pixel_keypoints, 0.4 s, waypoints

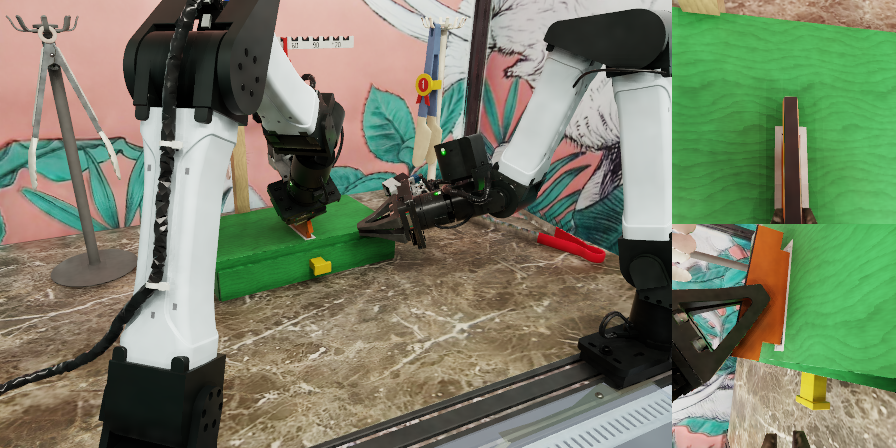R 49 5 809, -95 25 19, 32 76 57, 7. L -65 -11 844, -19 46 87, 87 -34 37, 8. Camera 410, 0 -92 -38

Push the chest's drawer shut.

R601477500527497501532512498 L477436510469490505459495508
